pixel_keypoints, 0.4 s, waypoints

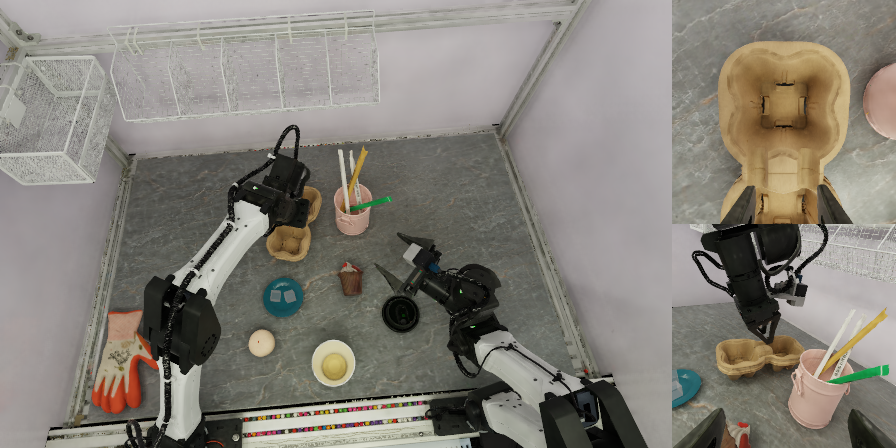R 114 58 751, -77 -55 33, 62 -77 17, 78. L -106 -27 892, 10 5 99, 98 18 -11, 39. Camera 895, -2 -43 -90

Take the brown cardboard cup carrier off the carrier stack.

R599596483533582465555523462 L446480501467493500447487500
